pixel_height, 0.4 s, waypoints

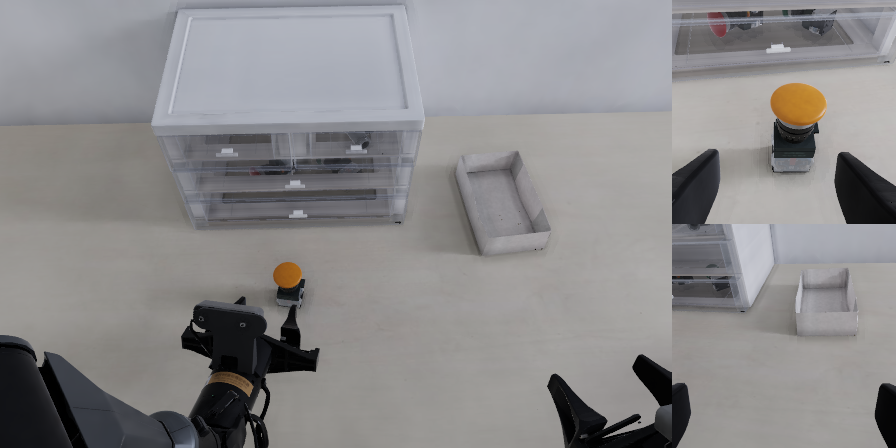R 280 532 166, -25 35 90, 97 11 22, 98. L -91 616 279, 16 45 88, 98 -1 -17, 62. Camera 697, 0 83 56, 100 0 0

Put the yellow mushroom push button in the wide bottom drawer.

L279310070501499502499
